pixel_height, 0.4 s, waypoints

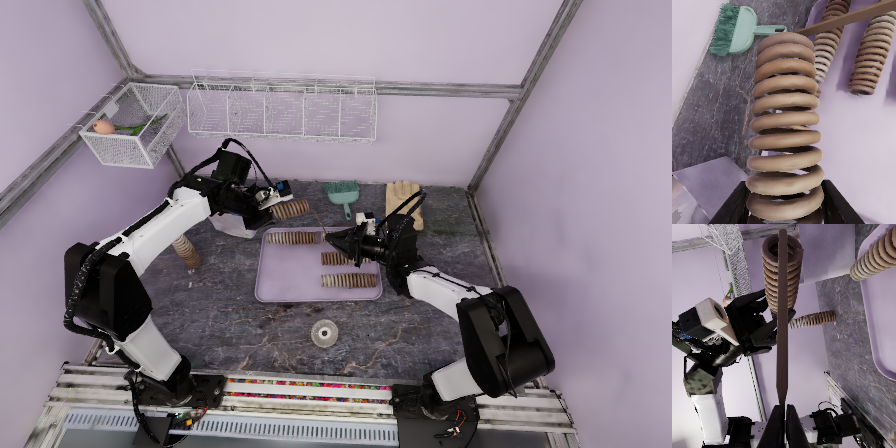R -6 605 430, -93 12 34, 6 98 -19, 5. L -169 627 524, 43 81 40, 36 26 -90, 46. Camera 824, 1 79 62, 100 -1 0

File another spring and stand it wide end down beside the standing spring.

R358232223502524499495 L242230172499504556454
